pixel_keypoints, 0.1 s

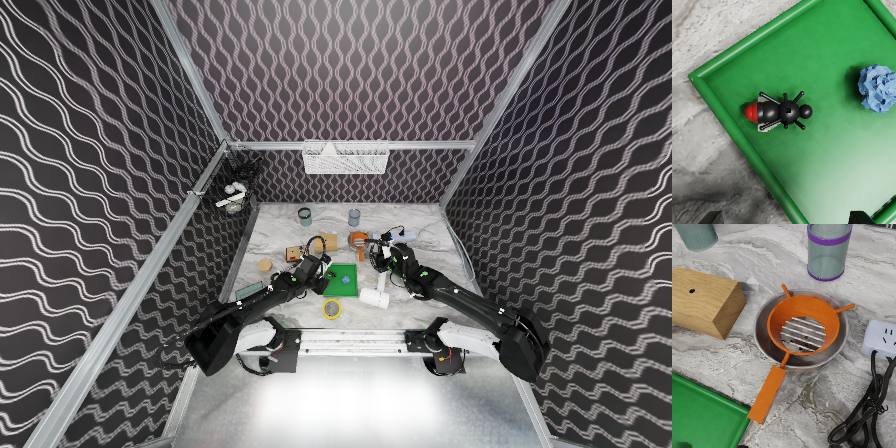R 172 120 820, -37 -25 89, 92 -25 32, 36. L -56 242 860, 40 19 90, 78 44 -44, 58. Camera 887, -1 -63 -78

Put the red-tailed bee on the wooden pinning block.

R571566483545553493560547492 L473583495496587492481569499
